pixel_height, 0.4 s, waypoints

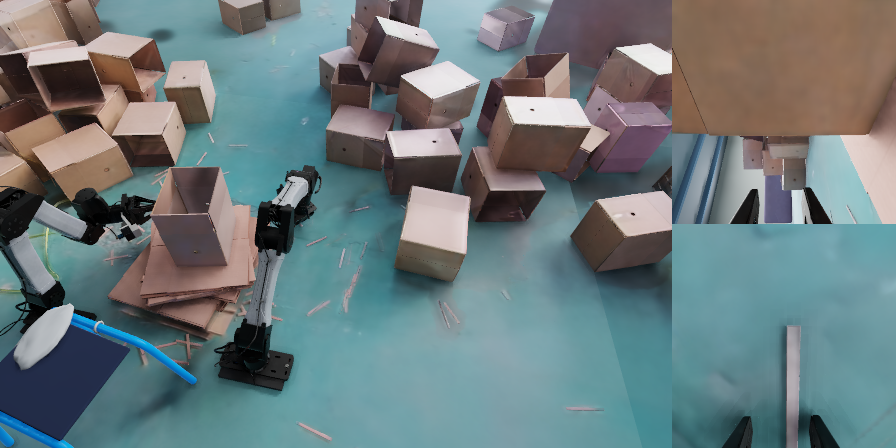R -136 1065 929, -19 97 15, 72 4 69, 36. L -574 908 854, 97 0 25, 0 100 0, 28. Camera 1079, 0 76 65, 100 -1 0

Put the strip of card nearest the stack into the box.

R298223010500500500491 L157207172500500500501
